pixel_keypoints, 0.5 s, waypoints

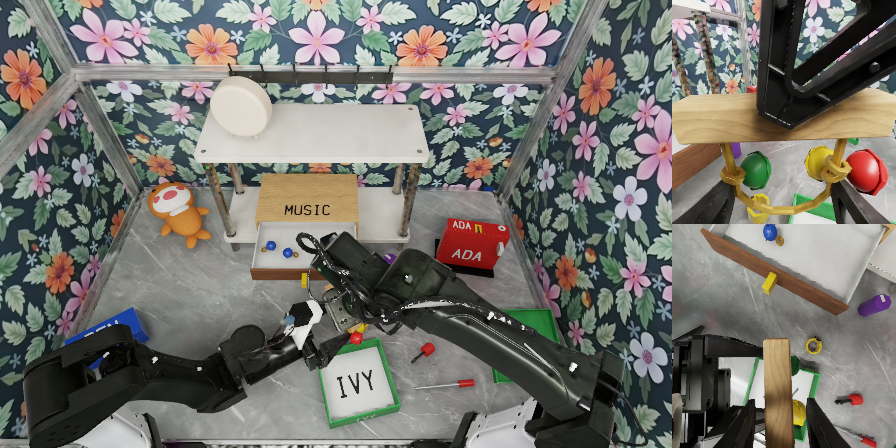R 15 141 697, -25 23 94, 87 -36 32, 37. L 4 188 750, 87 -37 32, 49 67 -56, 68. Camera 883, 1 -64 -76

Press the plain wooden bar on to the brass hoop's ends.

R552568522523603519552583513 L446688502512670507492622499
